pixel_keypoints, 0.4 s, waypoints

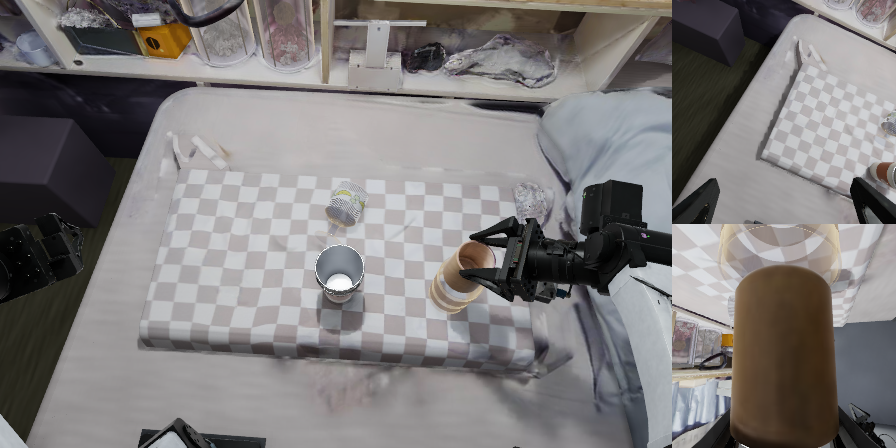R 209 49 651, -74 -1 68, -38 83 -40, 60. L -349 31 497, -12 -20 97, 93 -35 5, 94. Camera 816, 0 -44 -90

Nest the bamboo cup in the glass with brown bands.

R713564543638528530628577545 L134591500250513501154567500
